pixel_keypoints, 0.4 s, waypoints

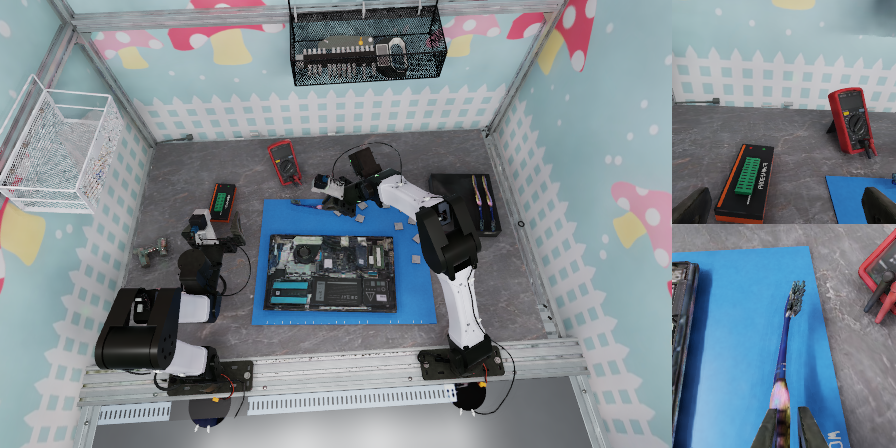R -28 -55 1046, -73 24 63, 8 -90 44, 15. L -301 -17 924, 1 -86 51, 100 -3 -7, 94. Camera 948, 0 -47 -88

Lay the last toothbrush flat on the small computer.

R578465447546460477550452468 L375553500
